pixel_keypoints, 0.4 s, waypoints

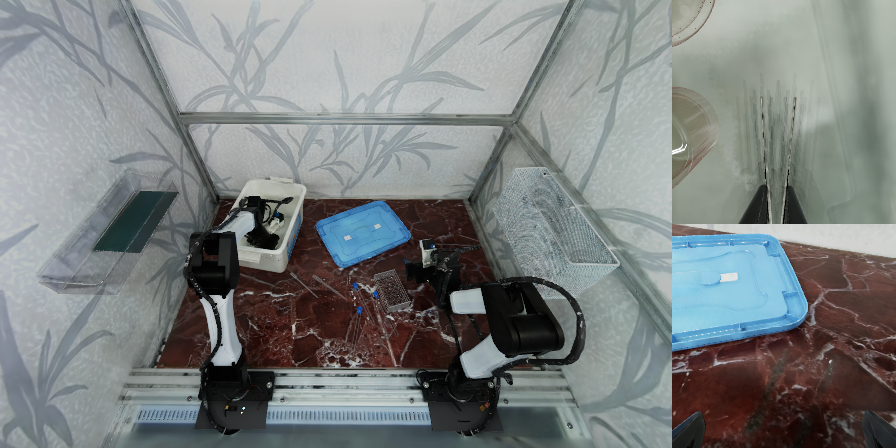R 294 127 965, -15 -35 92, 98 -19 9, 95. L -246 92 1034, 13 48 87, 89 33 -31, 11. Camera 884, 0 -64 -77

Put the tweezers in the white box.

R599580500 L426516507440537509435535505
